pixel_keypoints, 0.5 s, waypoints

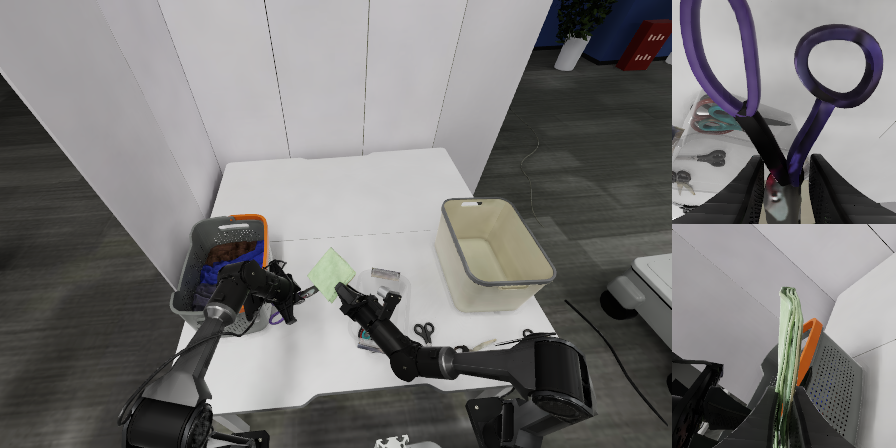R 17 158 738, -62 -56 54, 50 26 83, 6. L -101 186 776, 41 38 83, -35 -78 52, 26. Camera 936, -3 -69 -73

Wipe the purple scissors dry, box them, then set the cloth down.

R569624509530574517534575508 L434593500460602491463611509
